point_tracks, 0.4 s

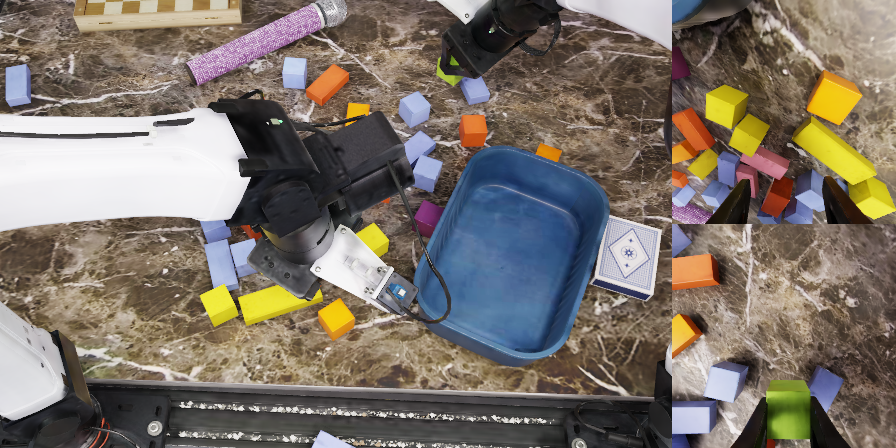R 154 -211 849, -31 15 94, 72 -61 34, 28. L -22 34 694, 8 28 96, -56 81 -18, 49. Camera 702, 0 -50 -87
0: (507.7, 17.7, 0.736)
1: (443.7, 69.4, 0.841)
2: (468.3, 49.7, 0.857)
10: (299.2, 224.9, 0.579)
11: (296.1, 283.6, 0.687)
12: (333.3, 229.4, 0.700)

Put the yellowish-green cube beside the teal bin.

0: (566.6, 53.1, 0.702)
1: (507.6, 79.9, 0.819)
2: (534.8, 74.7, 0.823)
10: (364.3, 274.8, 0.568)
11: (319.0, 323.9, 0.671)
12: (373.4, 288.7, 0.690)
